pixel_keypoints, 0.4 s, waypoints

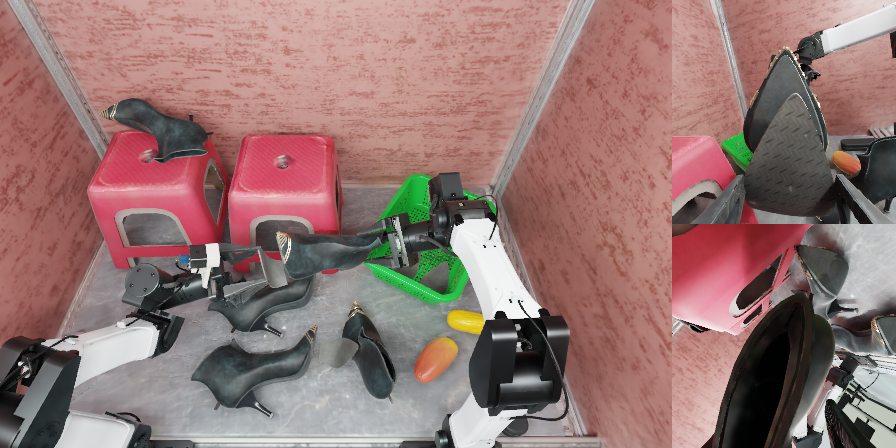R 63 46 788, -86 20 47, 22 98 0, 53. L -144 79 731, 96 -28 3, 26 83 -49, 65. Camera 891, 1 -63 -78

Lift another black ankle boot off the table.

R588518498529522498533545498 L361590500427592502420536498
